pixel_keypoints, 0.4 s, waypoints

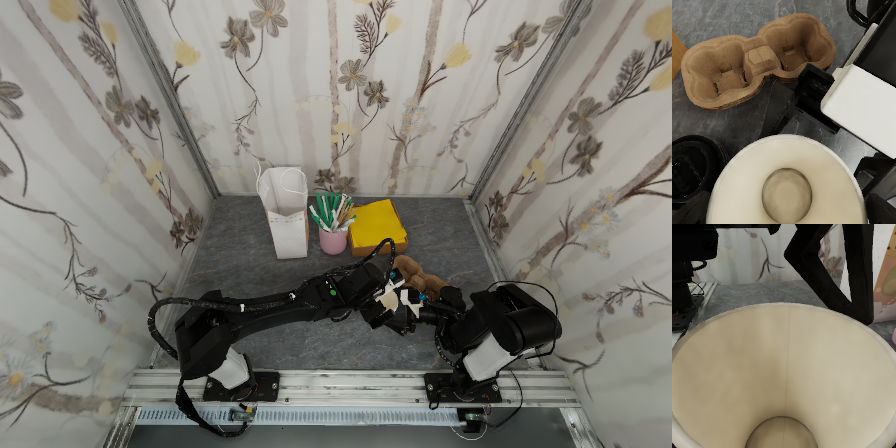R 146 251 816, -97 -8 21, 20 -75 63, 82. L 131 213 772, 63 23 74, 41 71 -57, 93. Camera 883, 1 -63 -78

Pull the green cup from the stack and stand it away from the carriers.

R590634500547647504550604497 L523609503557635507537588500
